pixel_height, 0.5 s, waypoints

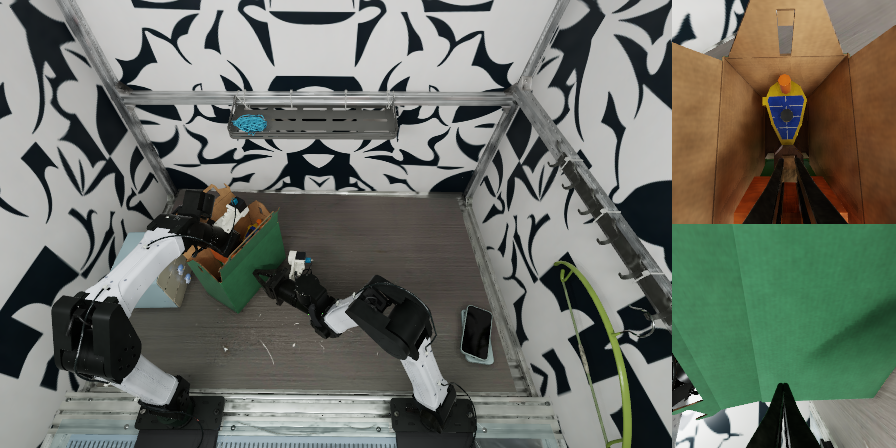R -204 756 424, -86 3 50, 3 100 -1, 0. L -271 731 511, 28 85 45, 85 0 -53, 14. Camera 914, 1 78 62, 100 -1 0

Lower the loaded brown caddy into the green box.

R261268179499508499500 L237243180498500500513
